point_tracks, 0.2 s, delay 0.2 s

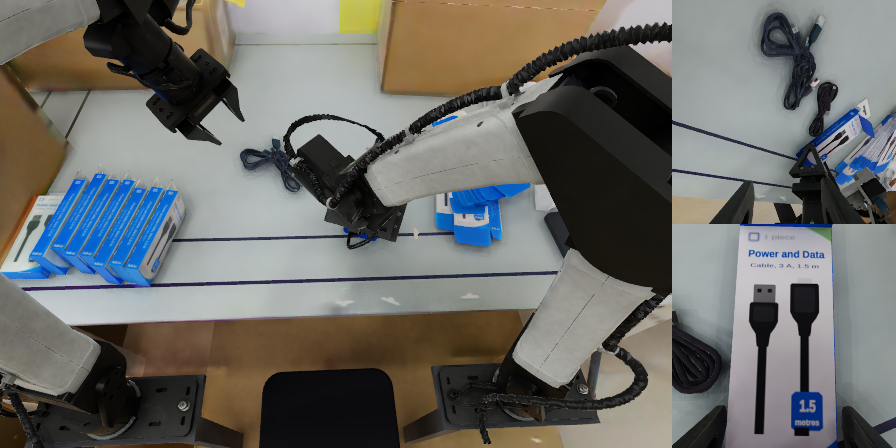R 58 -20 651, 19 1 98, 94 28 -18, 74. L -160 -141 535, 32 33 89, 69 -72 2, 43. Camera 554, 2 -55 -83
0: (360.5, 209.4, 0.533)
1: (343.6, 205.4, 0.660)
2: (394.8, 220.3, 0.643)
10: (164.9, 68.3, 0.429)
11: (240.8, 110.9, 0.536)
12: (210.3, 142.1, 0.535)

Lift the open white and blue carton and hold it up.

0: (361.1, 209.6, 0.533)
1: (346.2, 206.5, 0.659)
2: (392.5, 220.1, 0.644)
10: (164.9, 68.3, 0.429)
11: (240.6, 111.0, 0.536)
12: (210.4, 141.9, 0.535)
